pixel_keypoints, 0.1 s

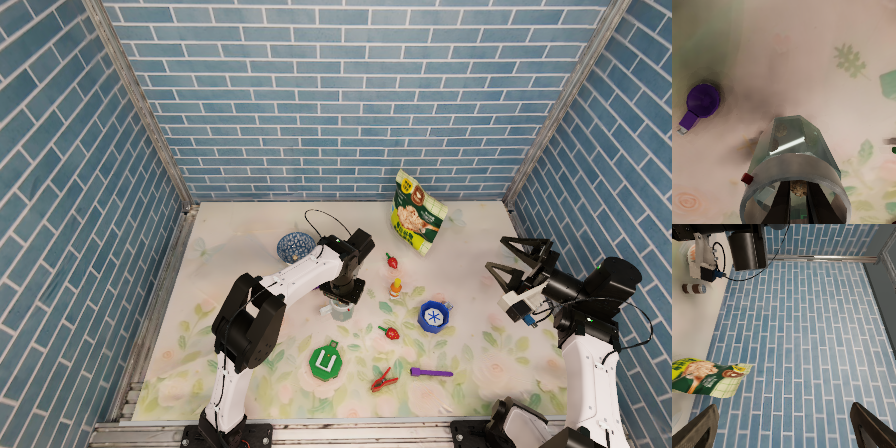R 334 64 705, -79 -47 40, -2 -62 -78, 91. L 22 201 926, 7 57 82, 91 30 -29, 13. Camera 916, 1 -63 -77

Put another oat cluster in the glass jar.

R723594500653567500672523500 L504579489511608494503604491
